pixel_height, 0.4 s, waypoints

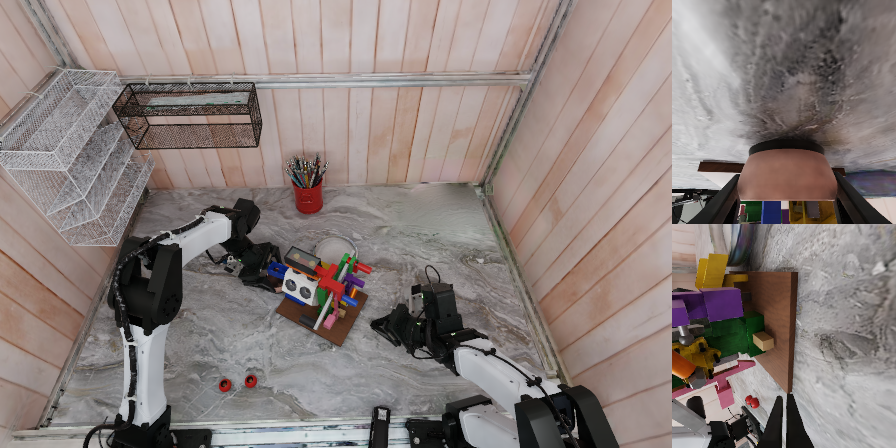R 91 799 347, -71 59 39, 52 81 -27, 1. L -166 828 490, 49 86 -10, 24 -2 97, 63. Camera 858, 0 77 63, 100 1 0

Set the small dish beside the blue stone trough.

R377324060500500500499 L270275045499500500518
